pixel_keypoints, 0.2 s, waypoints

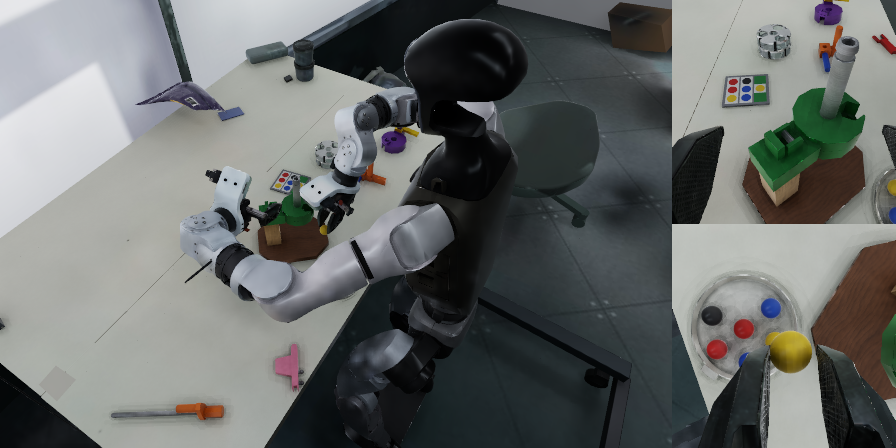R -19 4 893, -34 79 51, -66 -58 48, 19. L -144 -50 853, 42 -39 82, 89 35 -29, 79. Camera 825, 0 -64 -77

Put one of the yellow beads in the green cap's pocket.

R515399512493482505485470499 L386497500448475499403447501
